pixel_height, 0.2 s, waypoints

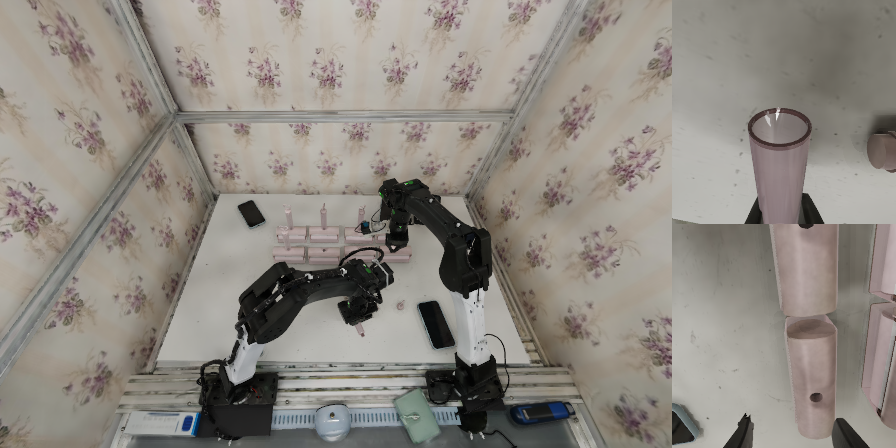R 200 761 538, 0 100 -1, 10 1 99, 47. L 71 841 308, 3 99 -10, 92 1 39, 19. Camera 875, 1 77 63, 100 -1 0

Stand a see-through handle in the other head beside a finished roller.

R393244116501501500499 L354309082518509501495
